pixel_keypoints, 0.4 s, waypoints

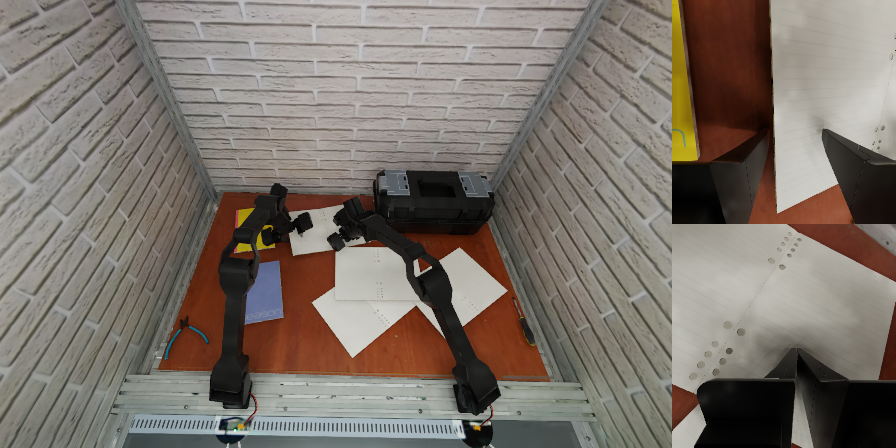R 35 30 1097, -30 10 95, 76 -57 30, 0. L -154 51 1072, 28 46 85, 92 -38 -10, 48. Camera 890, 1 -63 -78

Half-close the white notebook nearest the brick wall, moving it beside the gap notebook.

R520509503507516503511512503 L446493488467511490453520489
